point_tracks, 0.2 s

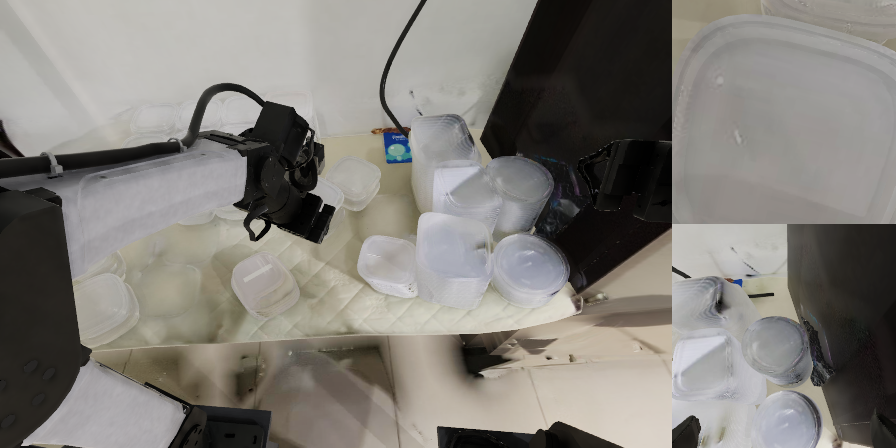R 312 -59 361, 5 -34 94, 100 5 -4, 92. L -61 -5 604, 21 25 95, 90 33 -28, 88. Camera 568, -2 -57 -82
0: (761.6, 198.9, 0.248)
1: (580.1, 165.4, 0.363)
2: (690.5, 169.7, 0.359)
10: (275.4, 199.2, 0.490)
11: (328.5, 231.4, 0.588)
12: (274.8, 211.1, 0.619)

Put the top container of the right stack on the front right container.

0: (761.9, 198.8, 0.248)
1: (580.2, 165.2, 0.363)
2: (690.7, 169.6, 0.359)
10: (274.6, 198.7, 0.490)
11: (326.5, 230.3, 0.589)
12: (274.0, 210.6, 0.618)
